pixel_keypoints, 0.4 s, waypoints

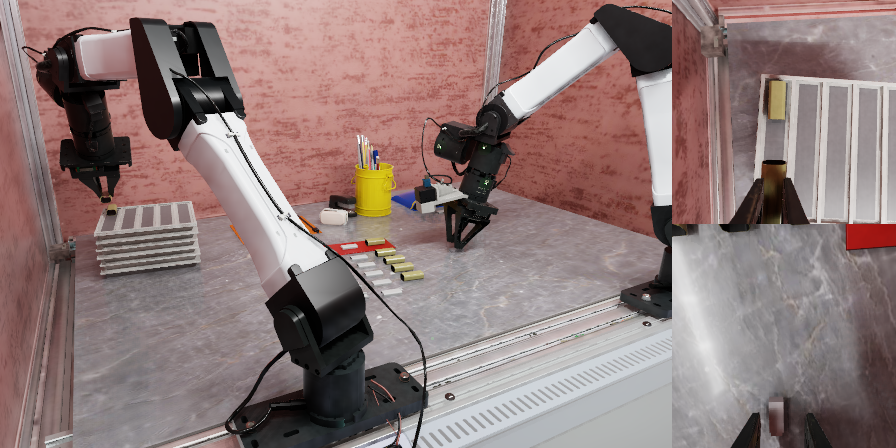R 237 30 948, -27 92 28, -22 -34 91, 31. L -400 -59 832, -18 68 71, 93 -11 34, 15. Camera 360, 0 -95 -32

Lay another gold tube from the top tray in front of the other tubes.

R640443502627538496614523502 L259360494281443494263445497
